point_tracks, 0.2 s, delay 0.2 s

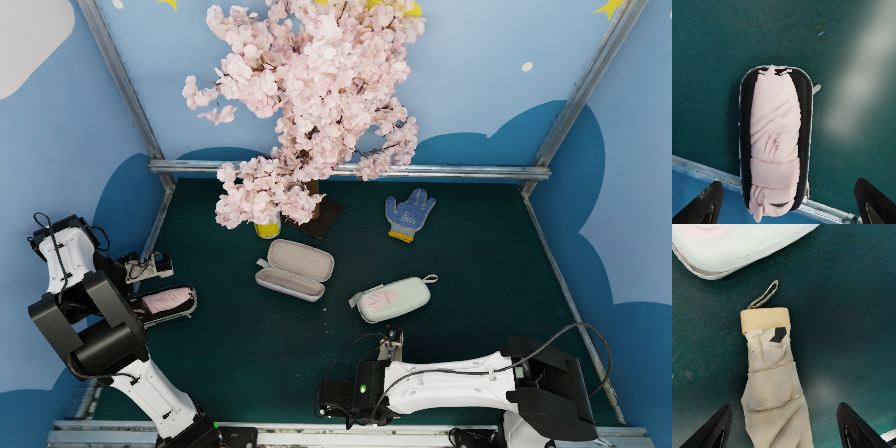R 120 321 794, 27 10 96, 95 10 -28, 76. L -436 161 850, 23 52 82, 36 74 -57, 91. Camera 885, 2 -62 -79
0: (384.2, 394.1, 0.679)
1: (370.5, 370.5, 0.807)
2: (415.4, 380.2, 0.780)
10: (105.3, 272.6, 0.752)
11: (145.9, 316.0, 0.819)
12: (142.8, 274.8, 0.882)

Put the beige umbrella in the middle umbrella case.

0: (383.2, 393.9, 0.710)
1: (369.9, 370.7, 0.838)
2: (413.1, 380.5, 0.811)
